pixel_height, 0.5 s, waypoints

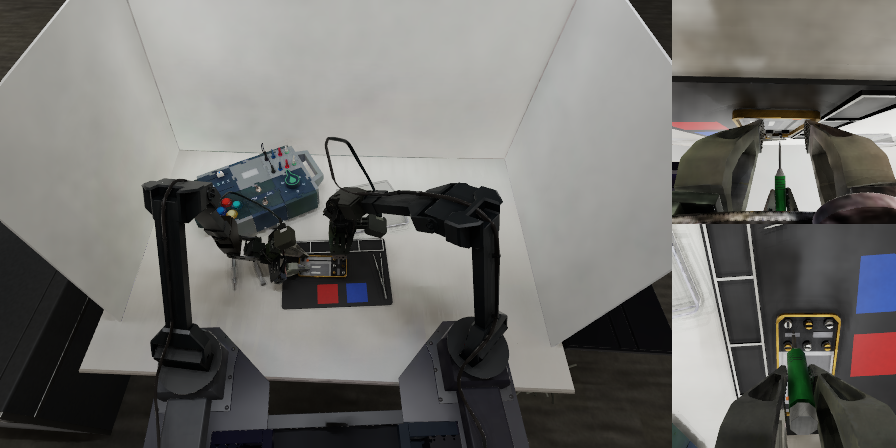R 12 869 497, 1 100 0, -5 0 -100, 13. L -87 943 490, 78 62 12, -13 -2 99, 34. Camera 961, 0 84 55, 100 0 0

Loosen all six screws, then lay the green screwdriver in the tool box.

R341246092501500500487 L304265010499500503501
